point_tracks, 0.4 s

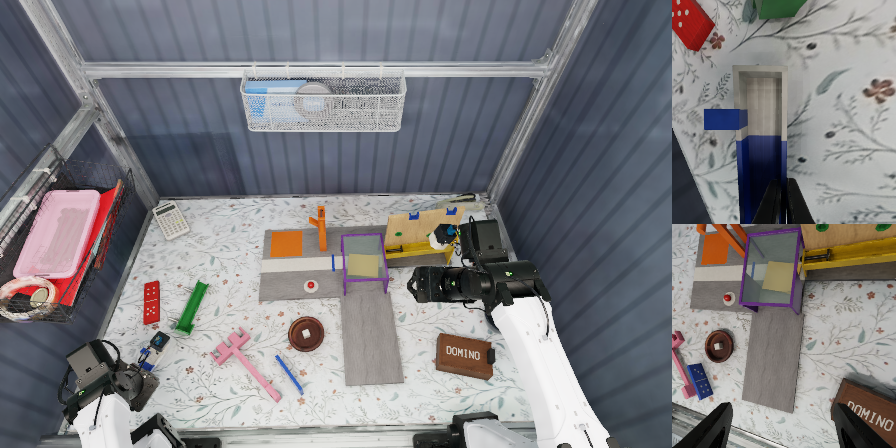R 190 128 761, -32 19 93, 95 5 31, 69. L -442 355 838, -18 26 95, 86 52 2, 3. Camera 925, -1 -63 -78
0: (464.9, 283.7, 0.649)
1: (408.4, 286.1, 0.747)
2: (446.0, 286.0, 0.775)
10: (122.8, 388.1, 0.724)
11: (146.7, 382.4, 0.838)
12: (138.0, 377.2, 0.838)

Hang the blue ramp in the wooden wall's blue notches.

0: (454.1, 282.1, 0.641)
1: (393.1, 278.3, 0.723)
2: (418.1, 277.8, 0.760)
10: (134.2, 382.1, 0.722)
11: (162.7, 375.5, 0.837)
12: (155.5, 370.8, 0.839)
